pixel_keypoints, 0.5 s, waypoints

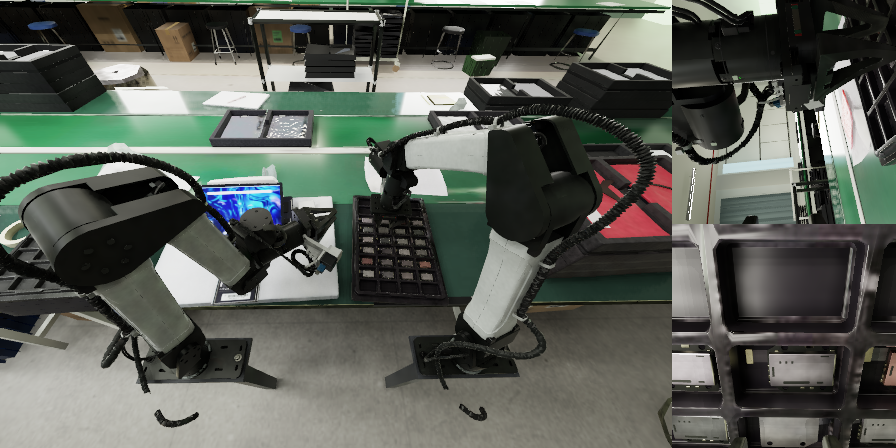R 139 1 661, -3 60 80, 100 6 -1, 33. L -11 -21 556, 82 -43 38, -9 56 83, 22. Camera 558, 1 -62 -79

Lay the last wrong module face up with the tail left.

R555466530541510520556510518 L451521500495496505496478495
